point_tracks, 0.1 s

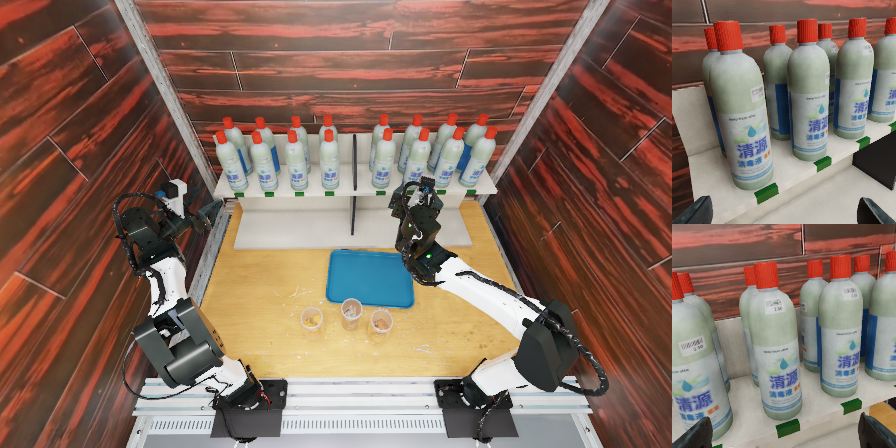R 222 -93 739, 29 -78 55, 96 27 -12, 80. L -354 -74 747, 52 -69 51, 85 44 -27, 81. Camera 902, -1 -63 -78
0: (411.3, 224.3, 0.673)
1: (399.2, 185.2, 0.745)
2: (435.7, 194.7, 0.733)
10: (171.8, 227.2, 0.687)
11: (221.2, 204.8, 0.734)
12: (194.6, 189.5, 0.761)

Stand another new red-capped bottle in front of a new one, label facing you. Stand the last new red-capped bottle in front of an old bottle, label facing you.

0: (408.9, 231.4, 0.687)
1: (395.0, 195.7, 0.770)
2: (431.6, 202.0, 0.751)
10: (175.4, 234.0, 0.700)
11: (223.3, 210.8, 0.749)
12: (197.9, 198.6, 0.783)
